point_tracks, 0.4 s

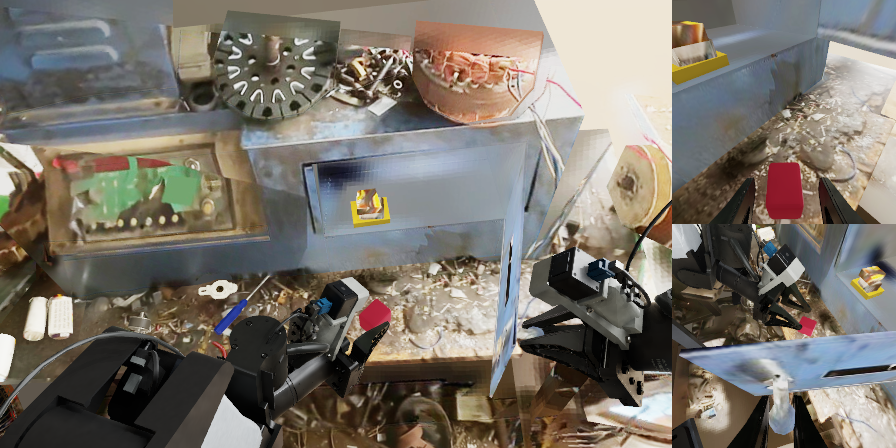R 190 107 551, -73 13 67, 33 -79 51, 18. L 40 118 728, 71 -42 56, 69 57 -45, 48. Camera 712, -8 -57 -82
0: (676.3, 336.8, 0.471)
1: (531.7, 354.7, 0.542)
2: (537.9, 318.9, 0.561)
10: (296.2, 371.1, 0.660)
11: (387.3, 335.1, 0.713)
12: (348.9, 300.5, 0.743)

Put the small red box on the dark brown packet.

0: (677.4, 334.6, 0.471)
1: (533.4, 349.2, 0.545)
2: (539.1, 318.7, 0.561)
10: (303.4, 369.9, 0.675)
11: (388.1, 331.4, 0.732)
12: (354.3, 302.9, 0.758)
